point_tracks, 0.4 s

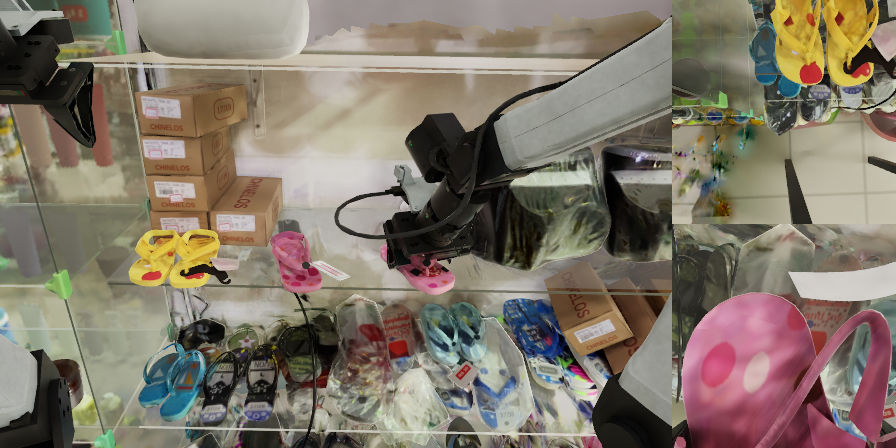R 116 52 660, -21 51 83, 95 -11 31, 67. L -307 -93 441, -1 60 80, 100 1 0, 98. Camera 336, 2 -91 -40
0: (444.1, 216.4, 0.560)
1: (386.0, 261.6, 0.646)
2: (436.3, 253.8, 0.673)
10: (-45.2, 18.0, 0.345)
11: (94.3, 133.8, 0.441)
12: (-21.0, 132.5, 0.441)

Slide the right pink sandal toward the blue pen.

0: (456.1, 227.0, 0.552)
1: (395.1, 270.3, 0.638)
2: (442.9, 260.7, 0.667)
10: (-45.2, 18.0, 0.345)
11: (94.3, 133.7, 0.441)
12: (-21.0, 132.5, 0.441)
